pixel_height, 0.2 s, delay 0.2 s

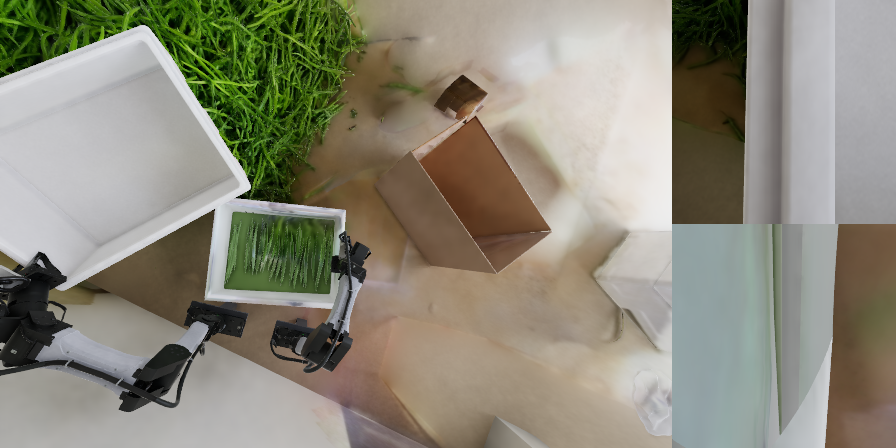R 150 1023 -51, -7 99 12, 99 8 -6, 23. L -668 701 -26, -47 50 73, 85 1 53, 24. Camera 1232, 13 99 11, 99 -13 0

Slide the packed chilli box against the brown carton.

R358268223505510491477 L035260532500500500476
